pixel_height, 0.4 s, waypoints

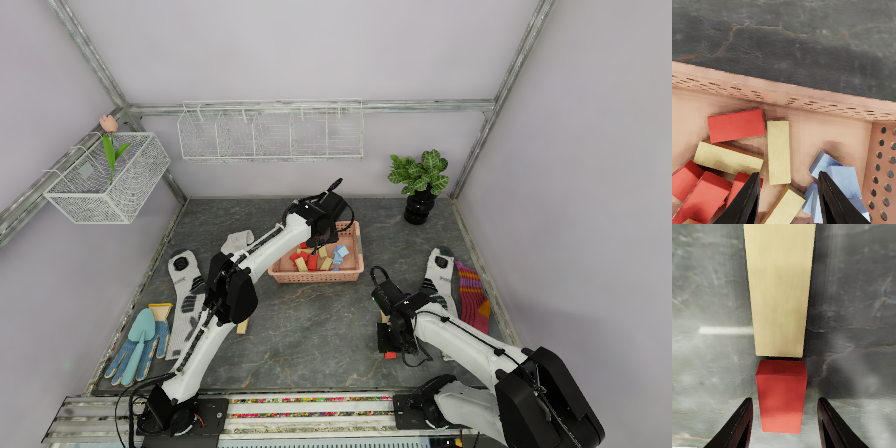R 148 769 197, -5 100 -3, 100 5 -2, 48. L -49 707 523, -1 89 45, 98 -9 19, 43. Camera 790, 0 77 64, 100 0 0

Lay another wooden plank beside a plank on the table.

R393340065502499501499 L322245021497500501501
